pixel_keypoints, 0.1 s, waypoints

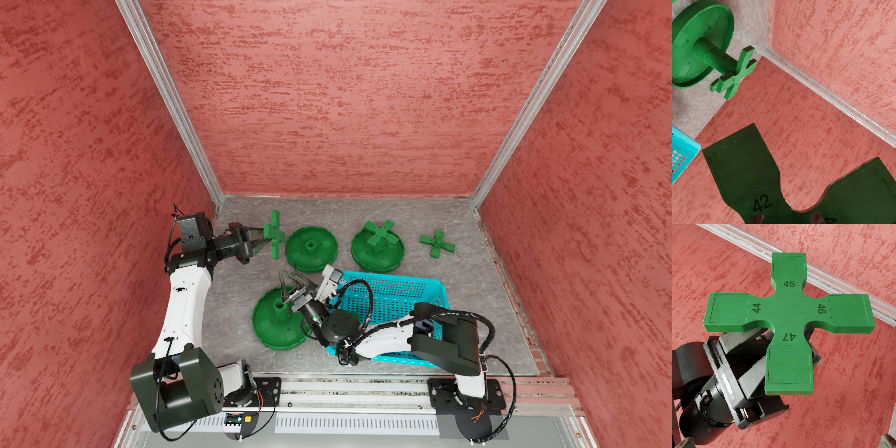R -119 132 696, -58 -77 27, 18 21 96, 86. L -187 29 740, 78 -26 57, -11 -95 -28, 23. Camera 878, 0 -63 -77

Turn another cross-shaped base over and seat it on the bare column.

R480635502447575494461577505 L388536492432511493434521485
